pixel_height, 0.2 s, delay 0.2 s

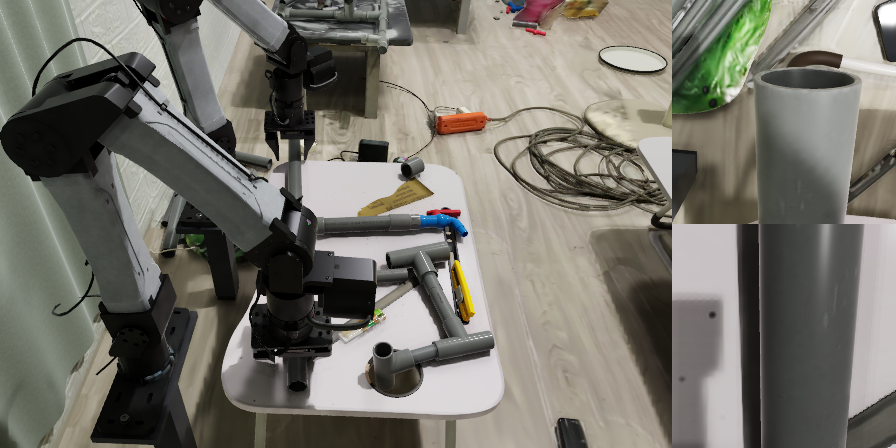R -60 638 486, -4 98 20, 100 2 7, 55. L -95 638 1009, -2 100 7, 100 2 5, 55. Camera 653, 0 64 77, 100 0 0

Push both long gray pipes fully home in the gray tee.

R295353025496500499501 L294145026510499499501
